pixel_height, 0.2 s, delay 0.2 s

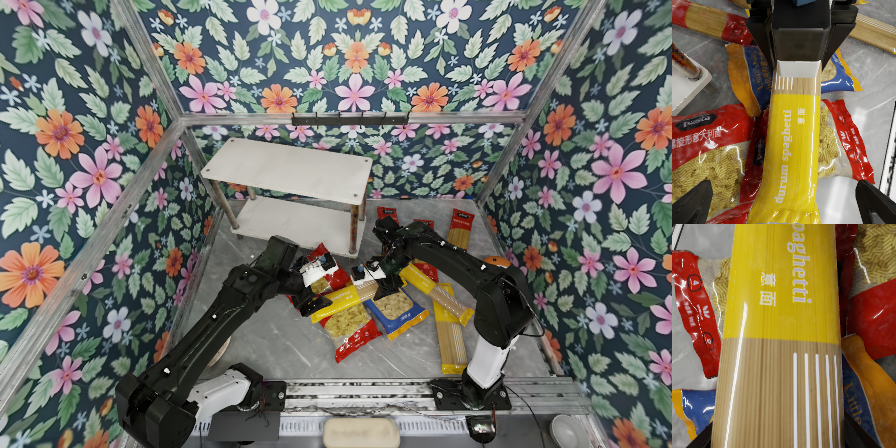R 106 770 372, -42 89 -20, -31 6 95, 65. L -45 682 332, 63 73 25, 37 0 -93, 95. Camera 897, -1 78 63, 100 1 0

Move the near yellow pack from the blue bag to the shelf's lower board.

R365284155499496521460 L322288216499501500500
